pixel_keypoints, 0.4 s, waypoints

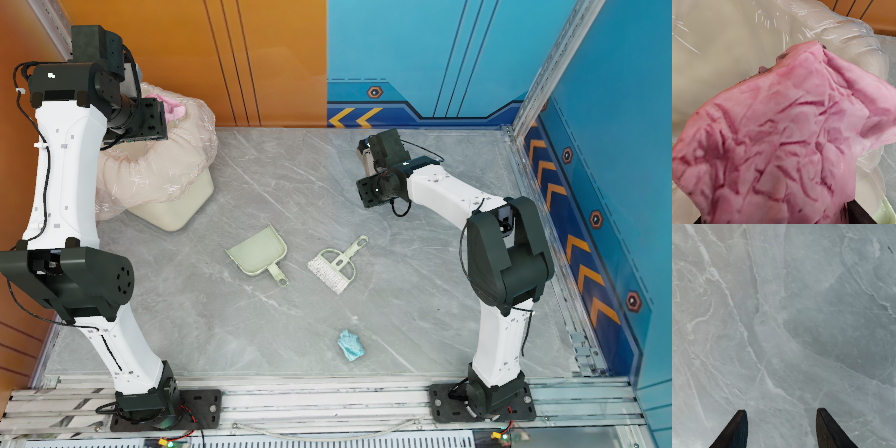R 82 -76 951, -23 4 97, 91 -34 23, 42. L -359 -176 748, -11 0 99, 99 -12 11, 62. Camera 851, 2 -53 -85

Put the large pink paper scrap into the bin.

R552443500521460499546446501 L258320490310338490268342492
